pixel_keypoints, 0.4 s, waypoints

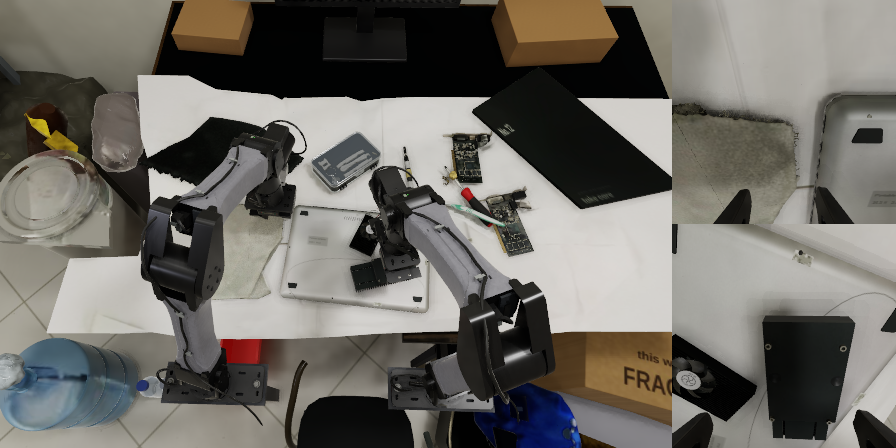R 116 68 858, 0 38 93, 24 90 -37, 92. L -138 -21 938, 1 43 90, 99 9 -5, 44. Camera 899, -1 -41 -91

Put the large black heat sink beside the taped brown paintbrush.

R562524502547521502562594496 L433447500454488500428484500
